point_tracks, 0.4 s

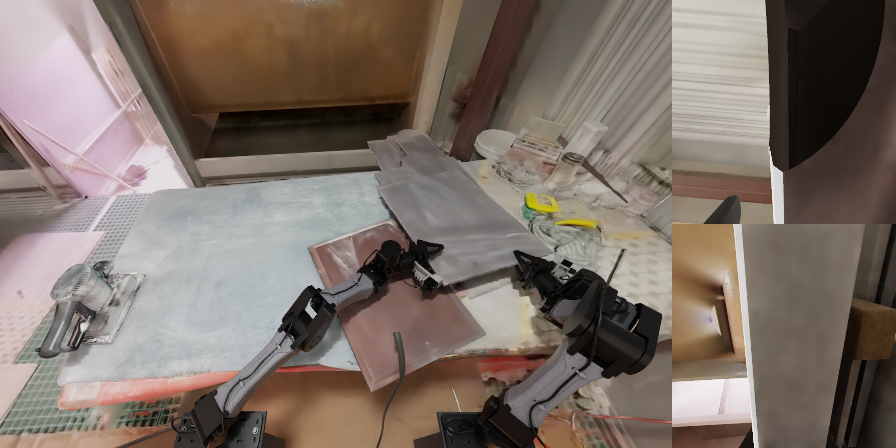R 567 102 850, -26 -62 74, 8 75 66, 23. L 323 93 860, 97 -21 12, 7 71 70, 53. Camera 825, -2 -66 -75
0: (549.4, 286.9, 0.761)
1: (519.6, 251.9, 0.835)
2: (514.7, 261.1, 0.864)
10: (402.4, 262.2, 0.846)
11: (436.0, 260.7, 0.885)
12: (440.4, 246.0, 0.834)

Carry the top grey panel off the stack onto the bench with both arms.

0: (553.0, 281.3, 0.746)
1: (522.3, 247.5, 0.824)
2: (520.0, 251.7, 0.838)
10: (403.9, 264.6, 0.853)
11: (436.9, 256.8, 0.883)
12: (438.2, 252.7, 0.869)
